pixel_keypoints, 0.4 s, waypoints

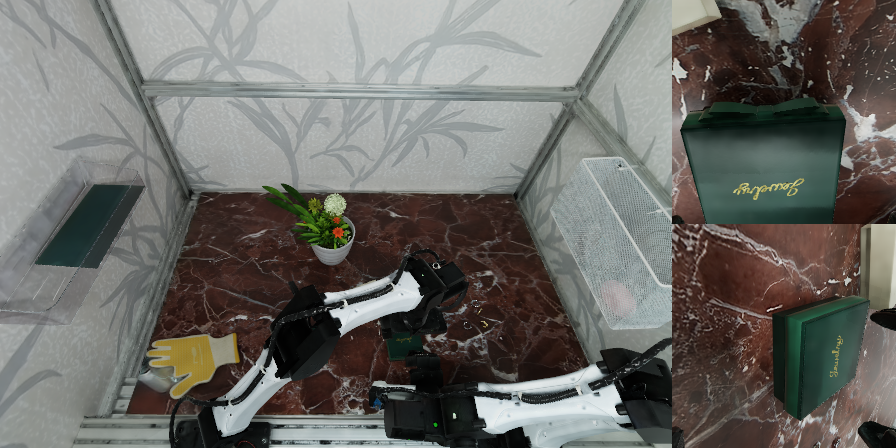R 174 335 778, -7 -6 100, -4 -100 -6, 94. L 176 258 838, 7 62 78, 99 -10 0, 95. Camera 885, 1 -63 -77

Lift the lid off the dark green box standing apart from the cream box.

R598772511580763510578686508 L577632505594659507545667503
